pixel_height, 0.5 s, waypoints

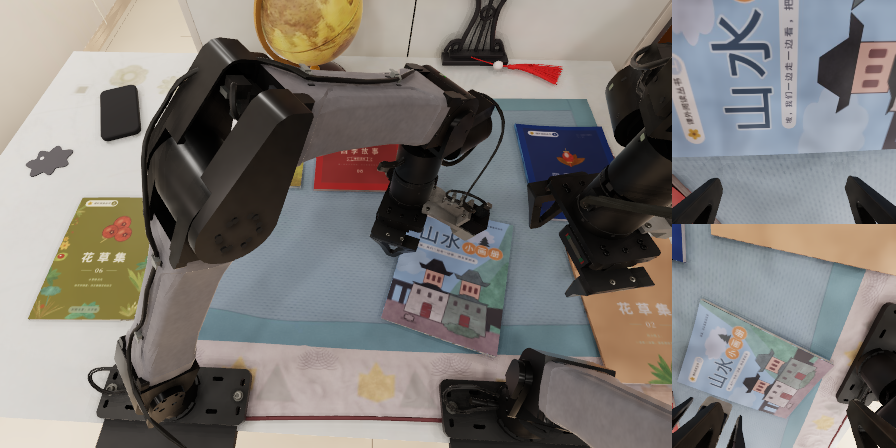R 261 403 195, -1 100 0, 16 0 -99, 92. L 92 512 300, -2 100 -4, -35 -4 -94, 92. Camera 545, -2 86 51, 100 2 0

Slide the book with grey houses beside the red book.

R487282098512448500501 L308209085511436497501
